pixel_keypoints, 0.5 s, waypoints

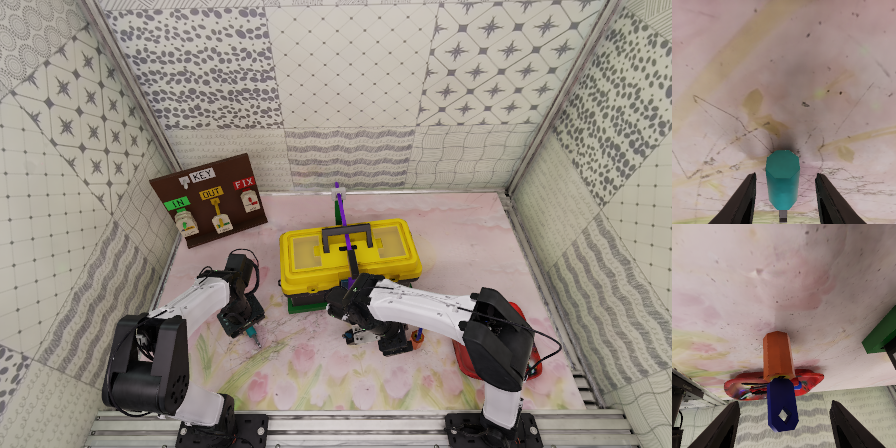R 162 262 810, 51 42 75, -12 -83 54, 67. L -234 273 896, 3 61 79, 80 -49 35, 44. Camera 895, -2 -62 -78

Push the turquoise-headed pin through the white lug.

R546645500570685503563636498 L403629512424647508405665511
